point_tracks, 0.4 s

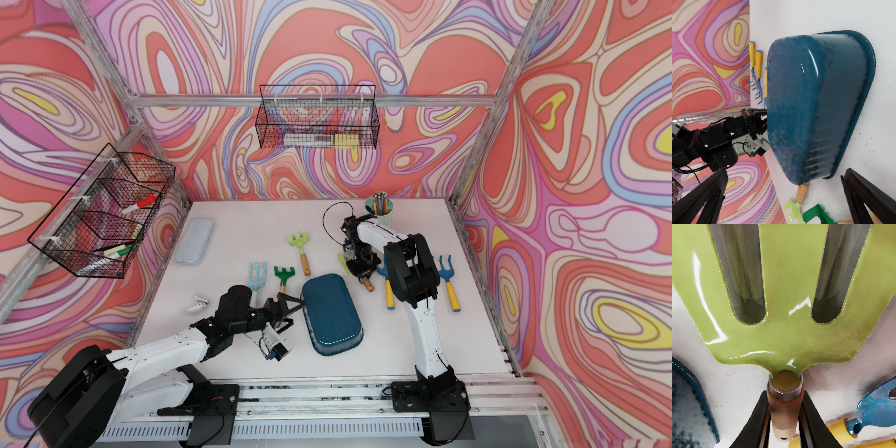R 96 188 990, 9 75 66, 87 -38 32, 23. L -116 254 812, 84 4 55, -42 70 58, 96. Camera 899, 0 -64 -77
0: (362.9, 254.7, 0.912)
1: (358.6, 281.0, 0.984)
2: (368.9, 275.5, 0.997)
10: (253.1, 319.4, 0.746)
11: (288.6, 323.4, 0.846)
12: (302.1, 302.4, 0.778)

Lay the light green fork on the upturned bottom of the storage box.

0: (363.6, 248.6, 0.882)
1: (361.0, 274.9, 0.957)
2: (367.7, 271.4, 0.966)
10: (253.1, 319.5, 0.746)
11: (288.5, 323.5, 0.846)
12: (302.1, 302.4, 0.778)
